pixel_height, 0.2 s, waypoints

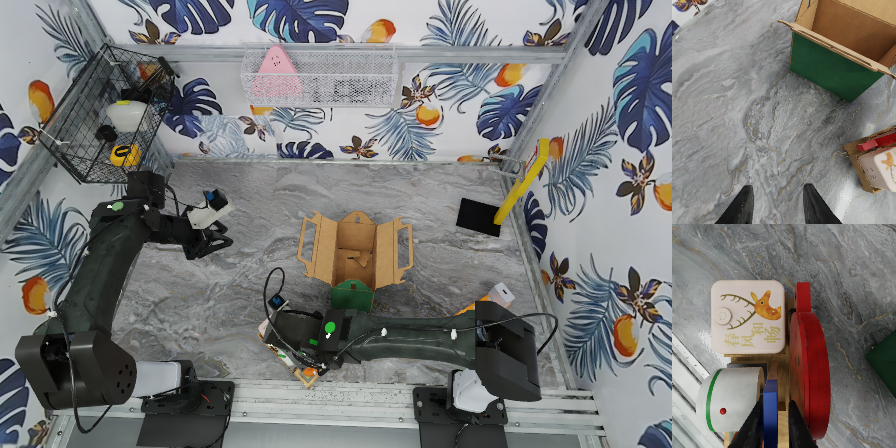R -86 786 231, -32 89 33, 69 -2 72, 18. L -256 671 423, 62 72 32, 48 -2 -88, 35. Camera 903, -1 83 56, 100 1 0

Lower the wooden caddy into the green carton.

R295334123501499503499 L225236232500500500501
